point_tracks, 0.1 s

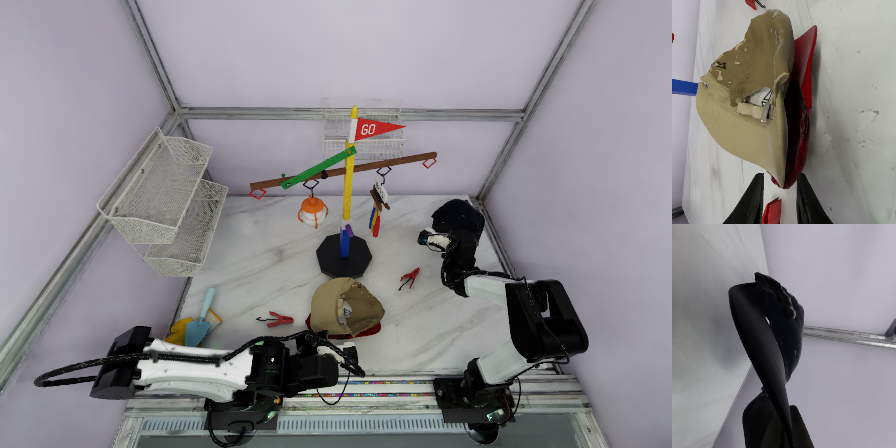R 400 31 935, 37 -49 79, 10 -82 -56, 4. L -29 303 750, 37 -9 92, 13 99 5, 24. Camera 885, 1 -64 -77
0: (456.3, 254.5, 0.840)
1: (456.2, 236.5, 0.941)
2: (458.6, 230.6, 0.928)
10: (303.2, 363.6, 0.640)
11: (326.1, 346.9, 0.751)
12: (323.9, 330.7, 0.749)

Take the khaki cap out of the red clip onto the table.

0: (456.2, 254.5, 0.840)
1: (456.4, 236.0, 0.940)
2: (458.4, 231.1, 0.929)
10: (305.0, 361.4, 0.647)
11: (327.8, 344.9, 0.758)
12: (325.4, 328.8, 0.756)
